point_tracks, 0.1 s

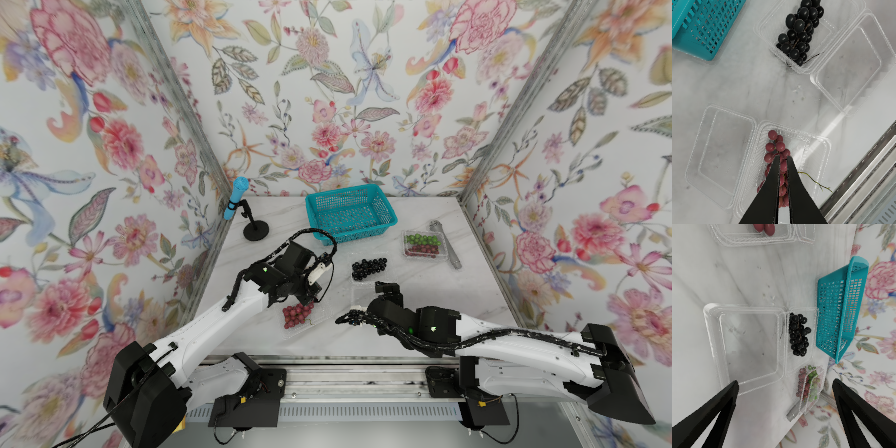R 129 225 664, -18 -7 98, -6 -99 -8, 92. L -69 201 702, 34 33 88, 68 56 -48, 7. Camera 797, 0 -64 -77
0: (397.5, 319.5, 0.546)
1: (380.4, 317.8, 0.669)
2: (378.6, 281.3, 0.659)
10: (294.8, 284.4, 0.596)
11: (316.8, 290.9, 0.696)
12: (311.5, 285.1, 0.708)

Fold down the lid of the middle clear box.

0: (401.3, 335.4, 0.533)
1: (385.3, 328.5, 0.659)
2: (382.0, 292.1, 0.644)
10: (307.6, 270.9, 0.615)
11: (329.4, 280.3, 0.709)
12: (325.0, 273.7, 0.723)
